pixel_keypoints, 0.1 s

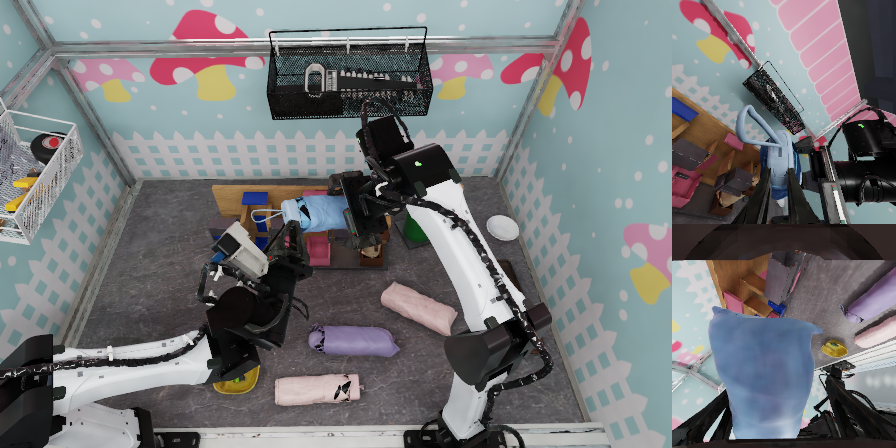R 5 -7 728, -53 30 80, 29 94 -17, 91. L -76 5 661, 15 -88 44, 57 -29 -77, 16. Camera 882, 0 -61 -79

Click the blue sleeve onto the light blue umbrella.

R542457496493449496510537492 L441608505459504514454509496
